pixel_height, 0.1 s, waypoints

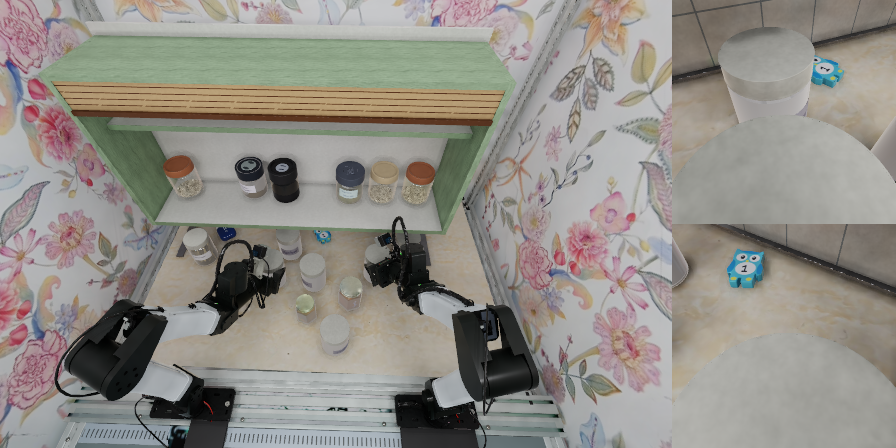R 129 789 494, -42 55 72, 87 2 49, 78. L -197 793 478, 38 42 83, 91 0 -42, 77. Camera 891, 0 78 63, 100 0 0

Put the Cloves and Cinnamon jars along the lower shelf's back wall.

R374251171506498502459 L259250169506491498459
